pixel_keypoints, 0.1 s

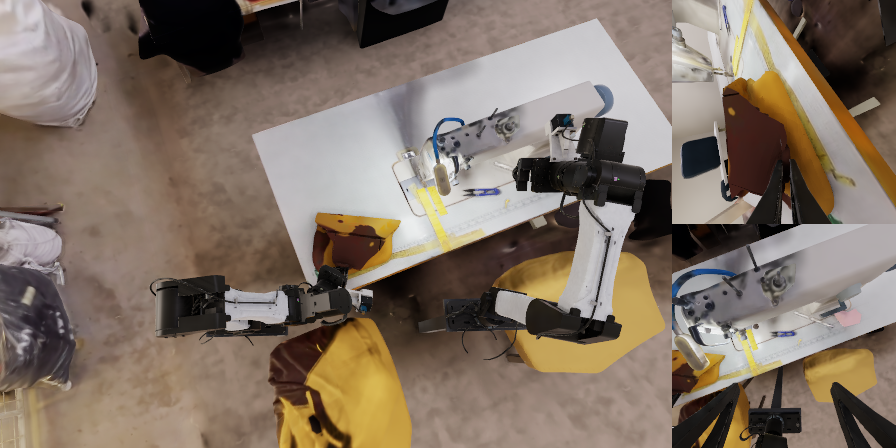R 431 -108 886, -2 -17 98, 100 -1 2, 95. L 22 122 1093, 46 -42 78, -18 82 55, 9. Camera 1123, 1 -29 -96

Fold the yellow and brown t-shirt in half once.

R733429500 L487608500509570494510561497
